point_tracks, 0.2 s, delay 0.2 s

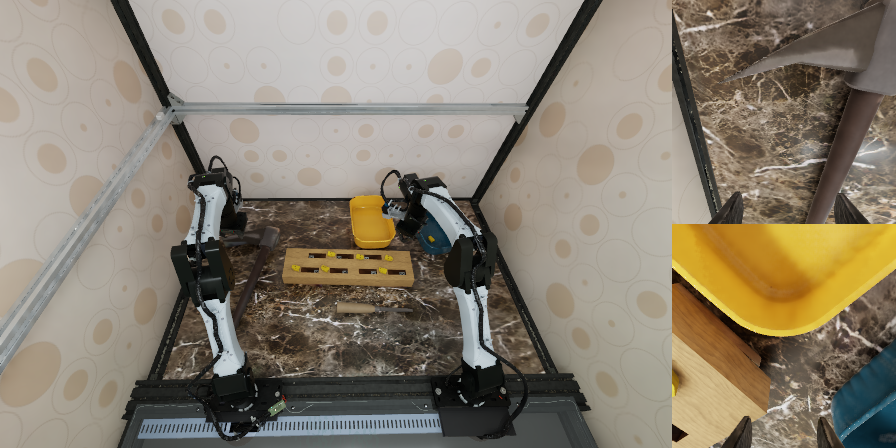R 248 43 978, -3 60 80, 63 -61 48, 41. L -339 36 913, -11 57 82, 99 9 7, 55. Camera 886, 1 -64 -77
0: (415.1, 214.9, 0.882)
1: (401.9, 241.7, 0.964)
2: (410.7, 230.8, 0.993)
10: (225.1, 213.0, 0.815)
11: (244.5, 235.9, 0.916)
12: (221.1, 233.8, 0.911)

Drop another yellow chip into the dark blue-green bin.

0: (394.7, 229.8, 0.848)
1: (386.5, 259.8, 0.919)
2: (391.6, 246.0, 0.957)
10: (225.2, 212.9, 0.815)
11: (244.7, 235.9, 0.916)
12: (221.0, 233.8, 0.910)
